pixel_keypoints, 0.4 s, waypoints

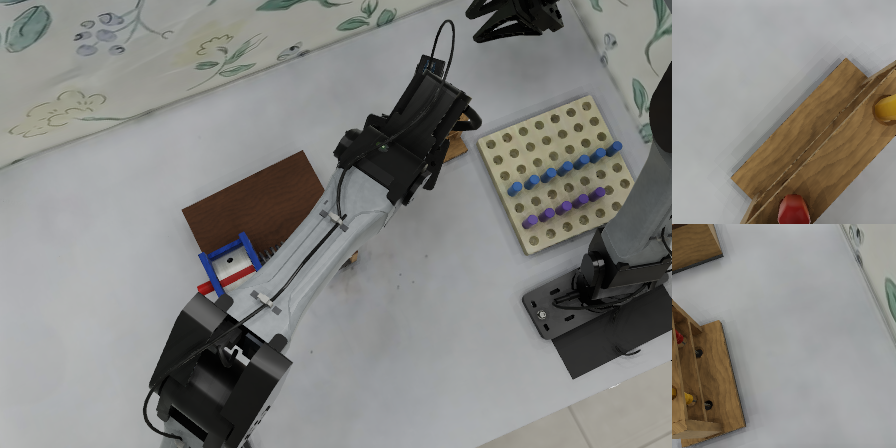R 182 -256 820, -71 35 61, -16 -92 34, 36. L 89 -106 847, 15 -25 96, 94 32 -6, 26. Camera 899, 0 -23 -97

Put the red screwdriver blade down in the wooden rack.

R729129500647230499637173501 L556396396586380408542359410
